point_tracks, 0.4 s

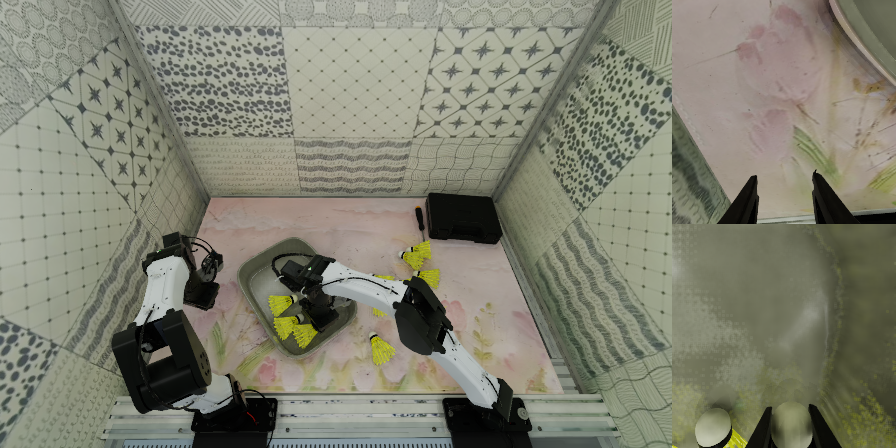R -49 290 847, -4 76 65, 62 53 -58, 25. L -360 215 819, -7 57 82, 96 25 -10, 37. Camera 878, 0 -63 -77
0: (318.8, 301.1, 0.769)
1: (314.1, 320.4, 0.860)
2: (323.3, 332.1, 0.834)
10: (190.2, 284.6, 0.721)
11: (214.5, 305.3, 0.817)
12: (195.2, 299.6, 0.822)

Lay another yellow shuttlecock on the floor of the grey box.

0: (318.1, 304.8, 0.782)
1: (314.8, 324.5, 0.871)
2: (322.6, 334.7, 0.847)
10: (190.3, 284.6, 0.721)
11: (214.6, 305.3, 0.817)
12: (195.2, 299.6, 0.822)
